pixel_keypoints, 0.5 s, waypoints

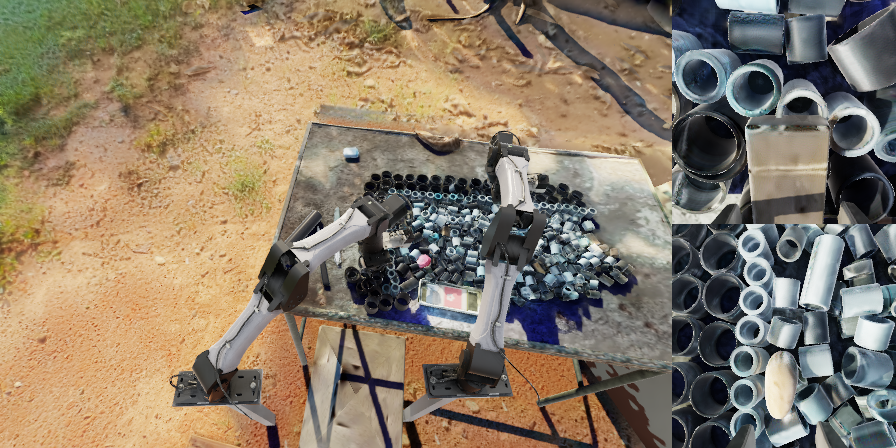R 530 -76 1092, 54 41 74, -12 90 -41, 34. L 108 100 1017, 13 52 85, 27 80 -53, 53. Camera 955, 0 -55 -83

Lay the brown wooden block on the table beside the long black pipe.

R664433505671453502672472505 L536523506542572503532536507
